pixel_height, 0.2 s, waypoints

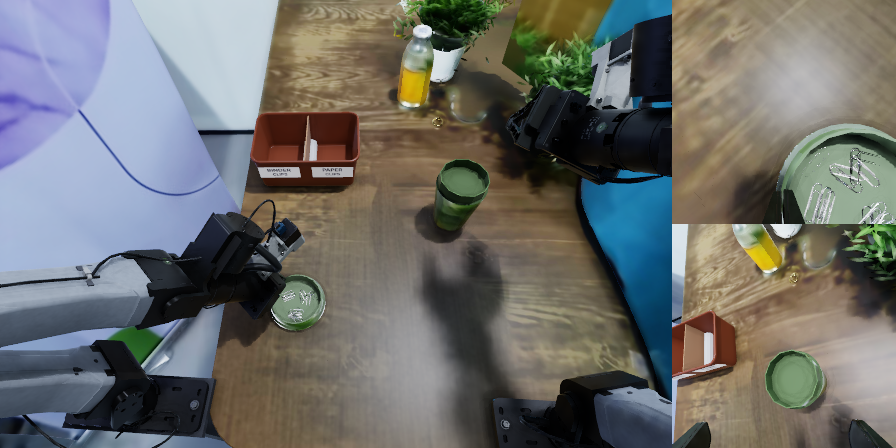R 248 369 363, -17 67 72, 89 41 -17, 77. L -116 616 278, 42 82 39, 69 0 -72, 3. Camera 644, -2 84 54, 100 3 0

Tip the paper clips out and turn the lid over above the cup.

R518139264503508516495 L279280028500500500498
